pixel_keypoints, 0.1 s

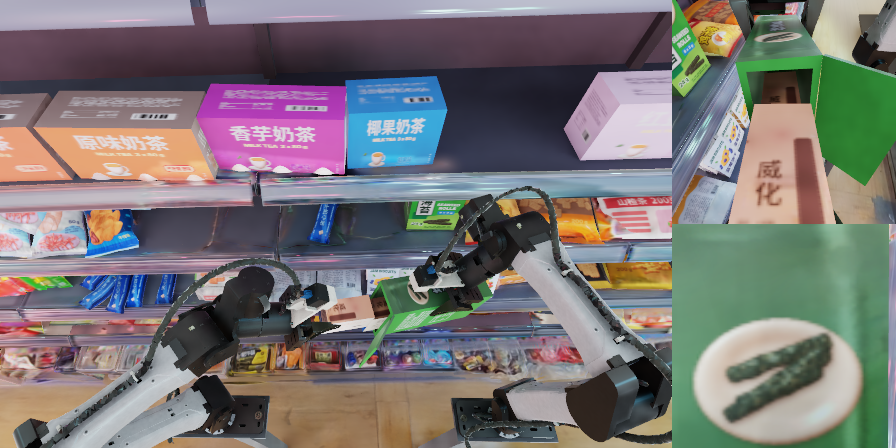R 186 143 758, -58 55 60, -25 -82 51, 70. L -7 171 710, 88 7 47, 21 83 -51, 36. Camera 837, -2 -57 -82

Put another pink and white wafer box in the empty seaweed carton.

R640564500600636502585578498 L440643514502657517497619513
